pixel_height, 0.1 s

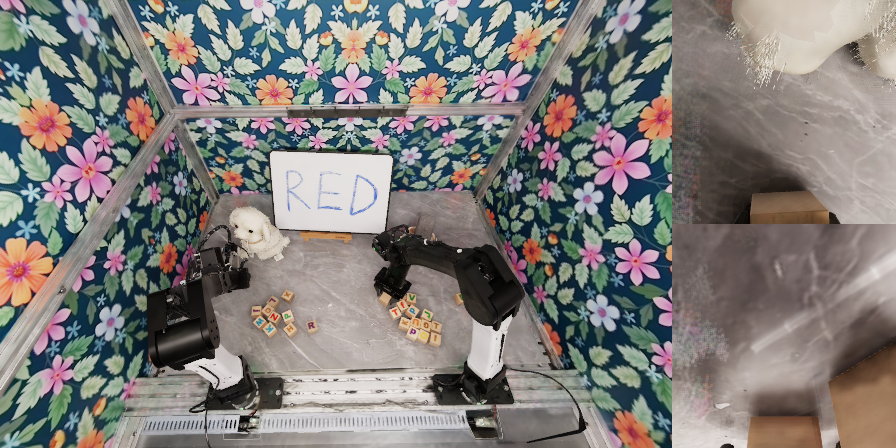R 161 852 364, -14 97 -19, 80 -1 -61, 43. L -322 852 438, 9 84 53, 99 -14 5, 31. Camera 875, 0 79 62, 100 0 0

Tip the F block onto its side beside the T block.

R386297023500500500494 L244277026500500500469
